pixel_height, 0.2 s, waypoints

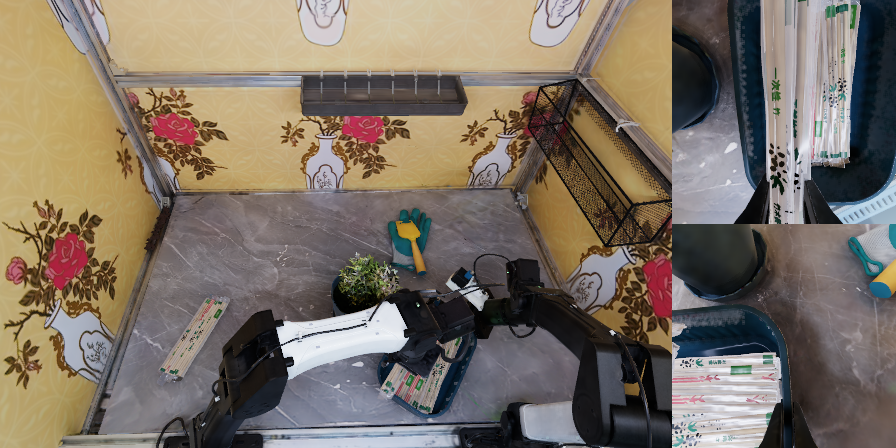R 284 816 408, -62 73 29, 58 17 80, 6. L 150 764 290, 10 98 17, 81 2 -58, 23. Camera 882, 0 76 65, 100 0 0

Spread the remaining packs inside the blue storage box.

R454317063497500498494 L383377162501517497485
